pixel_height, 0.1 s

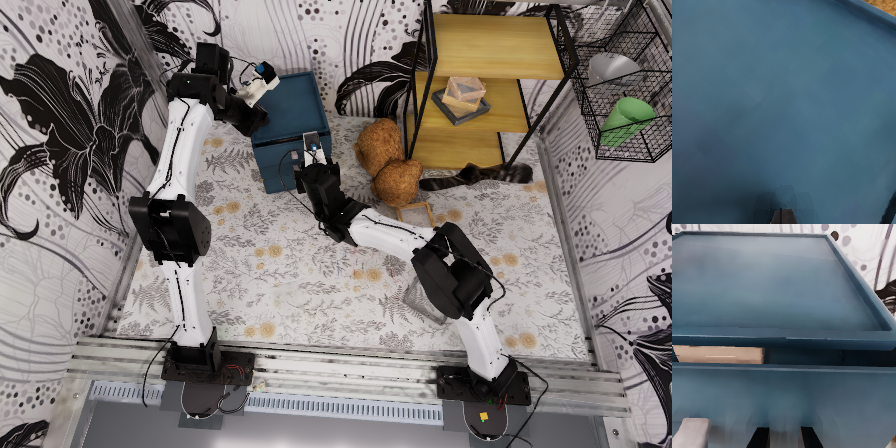R -57 742 564, -22 22 95, 97 -1 23, 14. L -166 684 620, 44 79 43, 70 -1 -71, 0. Camera 922, 0 89 46, 100 0 0

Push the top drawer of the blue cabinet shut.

R310147191503501501499 L262133213495499502500
